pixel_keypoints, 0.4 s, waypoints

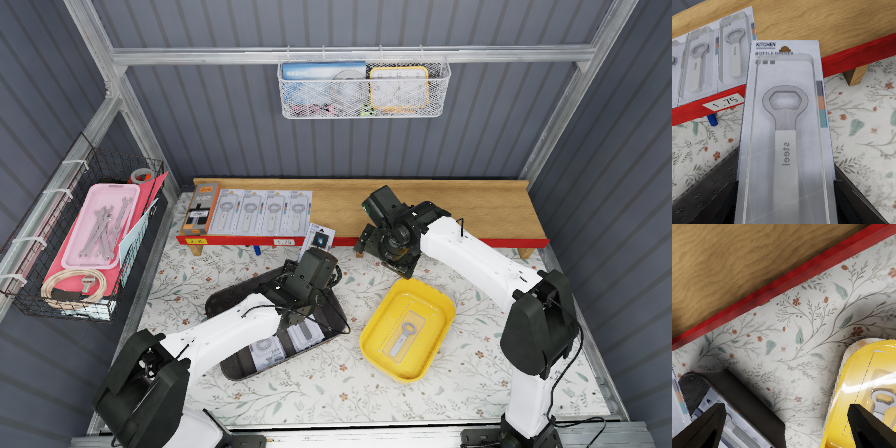R 105 81 883, -13 33 93, 87 49 -5, 87. L -64 114 878, 1 -17 99, 95 32 5, 68. Camera 902, -1 -62 -78

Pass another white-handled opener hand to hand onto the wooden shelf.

R574541526545550528584582512 L477528560497518549468511555
